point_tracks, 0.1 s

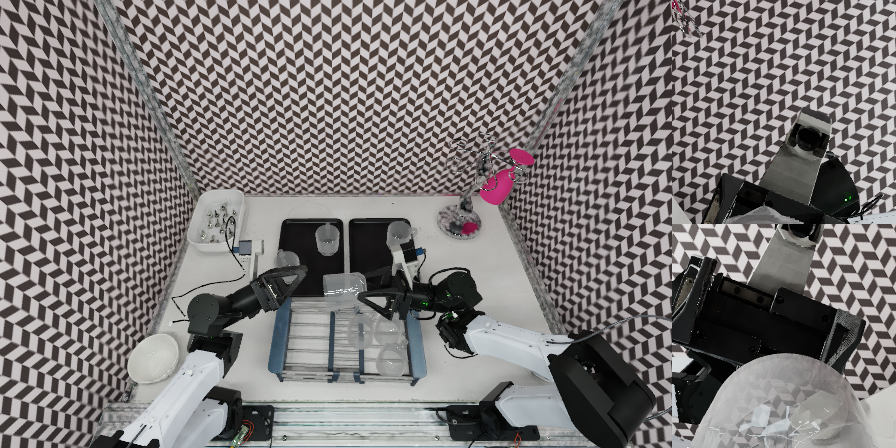R 56 134 675, -99 -16 -7, -1 -35 94, 66. L -74 99 659, 89 -45 6, 5 -4 -100, 91. Camera 887, 0 -63 -78
0: (417.9, 295.6, 0.683)
1: (364.8, 299.3, 0.634)
2: (361.0, 277.3, 0.715)
10: (247.0, 299.8, 0.652)
11: (298.0, 275.8, 0.603)
12: (301.5, 269.5, 0.714)

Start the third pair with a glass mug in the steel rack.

0: (421.4, 291.4, 0.679)
1: (367.0, 300.8, 0.651)
2: (363.7, 286.5, 0.690)
10: (241.8, 298.3, 0.665)
11: (298.1, 278.7, 0.635)
12: (296.0, 278.4, 0.744)
